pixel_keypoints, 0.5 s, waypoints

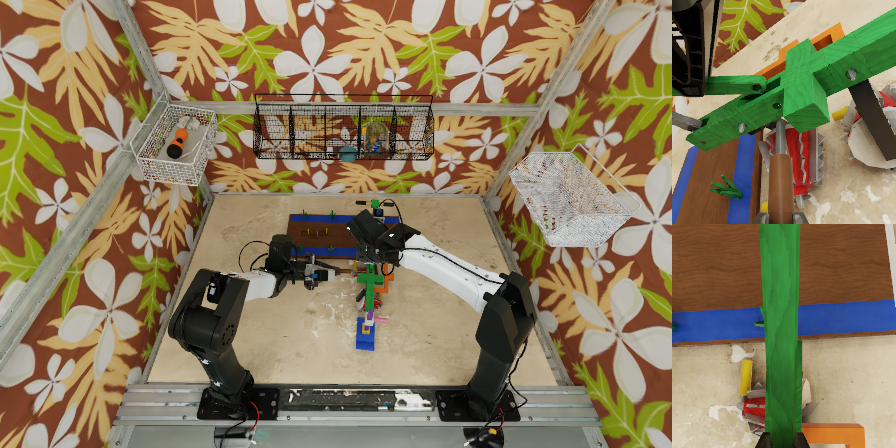R 108 79 855, 2 10 100, 100 7 -3, 9. L 0 140 864, 95 6 32, -5 100 -5, 12. Camera 874, 1 -63 -78

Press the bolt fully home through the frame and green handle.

R538538494530535496537536496 L461568501500575500500565500
